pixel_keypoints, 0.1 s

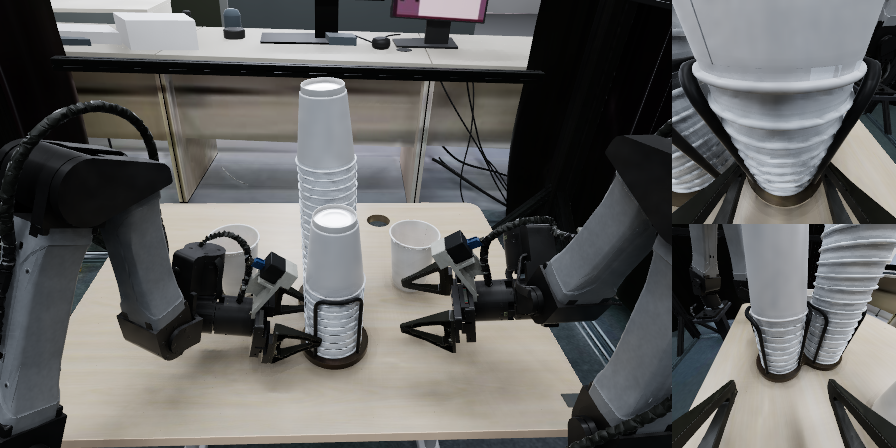R 108 117 669, -97 8 21, 14 -55 83, 93. L -38 151 698, 97 13 21, 10 54 -83, 74. Camera 553, 2 -84 -54

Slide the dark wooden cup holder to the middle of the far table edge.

R658613500573664497573580502 L406636499491652546472598528
